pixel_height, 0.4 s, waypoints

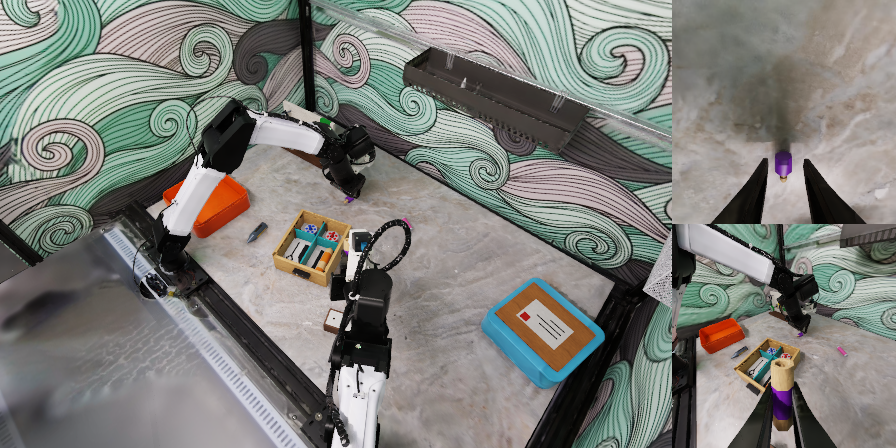R 24 613 427, -16 22 96, 98 10 15, 20. L 44 785 776, 26 93 25, 71 -1 -70, 39. Camera 821, 0 77 64, 100 0 0

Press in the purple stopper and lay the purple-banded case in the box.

R349255208500500500489 L350197016499500502501
